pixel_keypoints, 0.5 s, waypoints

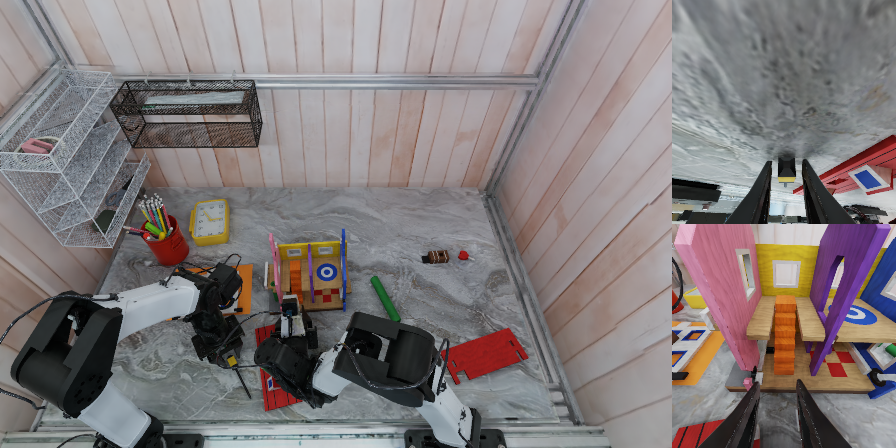R -100 212 892, -9 -57 81, 100 -8 6, 35. L -245 308 857, 15 78 61, 82 -44 36, 32. Camera 877, 0 -64 -77

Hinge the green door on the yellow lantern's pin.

R460695500449633500469630500 L377651499400694494390703506
